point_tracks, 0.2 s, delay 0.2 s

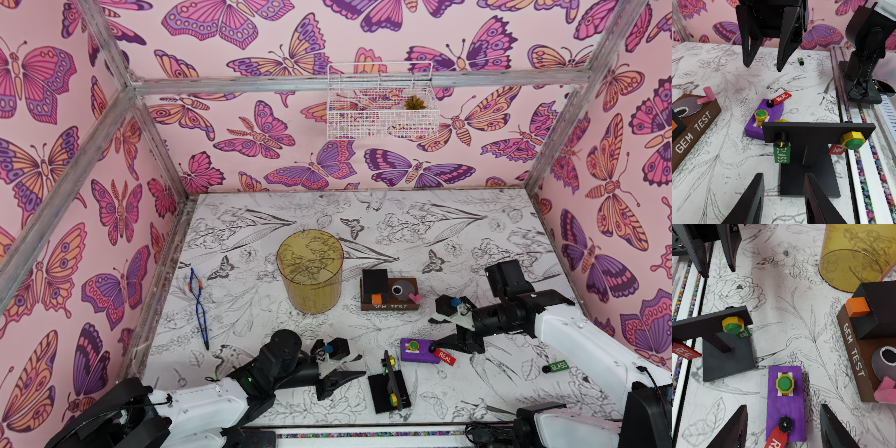R 216 234 787, -76 36 54, 9 -77 64, 49. L 46 294 755, 94 5 35, 19 75 -63, 29. Camera 887, -2 -64 -77
0: (490.9, 320.3, 0.723)
1: (437.2, 348.1, 0.765)
2: (434.4, 317.7, 0.809)
10: (301.8, 371.2, 0.714)
11: (360.8, 378.0, 0.740)
12: (355.3, 354.3, 0.771)

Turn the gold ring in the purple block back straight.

0: (491.2, 320.2, 0.722)
1: (437.2, 348.1, 0.763)
2: (434.2, 317.1, 0.808)
10: (301.9, 371.2, 0.714)
11: (360.8, 378.2, 0.740)
12: (355.2, 354.1, 0.771)
